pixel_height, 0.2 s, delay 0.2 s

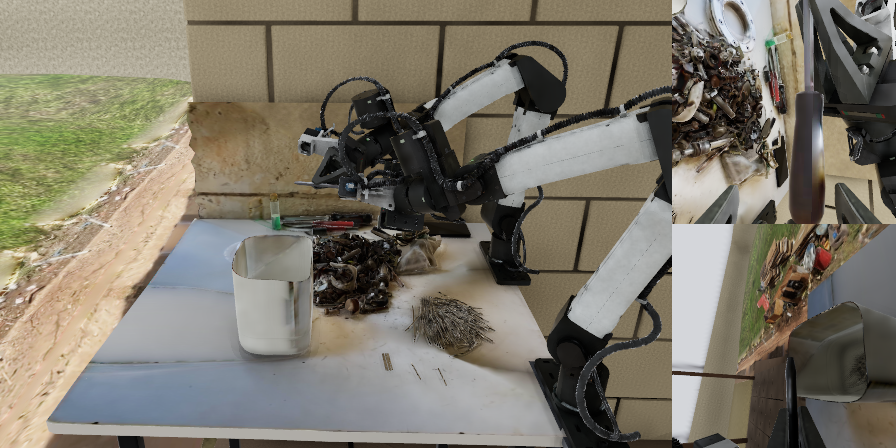R -32 309 949, -71 26 -66, -7 90 43, 7. L 86 327 902, -33 37 87, 12 -90 43, 62. Camera 546, 0 38 92, 100 0 0

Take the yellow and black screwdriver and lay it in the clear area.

R317183234500500499493 L377193226501495503499
